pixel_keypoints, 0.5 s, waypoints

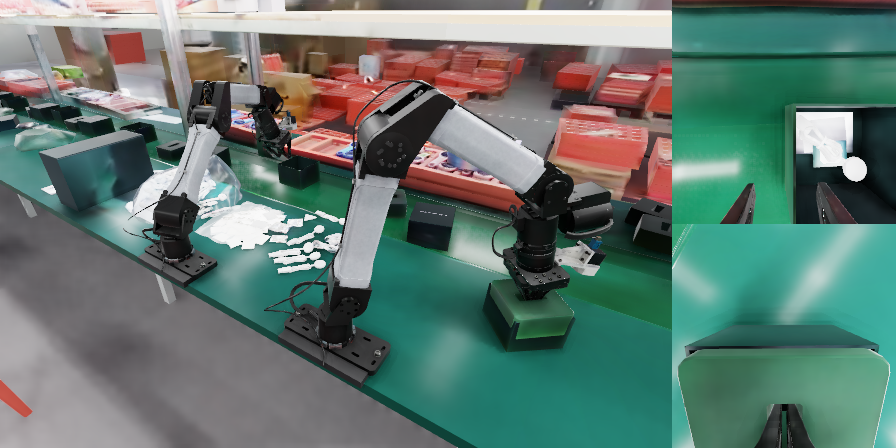R 359 139 673, 21 83 52, 8 51 -86, 6. L -189 -250 1318, 30 63 71, 80 24 -55, 45. Camera 545, -1 -86 -52

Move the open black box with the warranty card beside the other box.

R696549516688615519698634509 L439368518460411514445406518
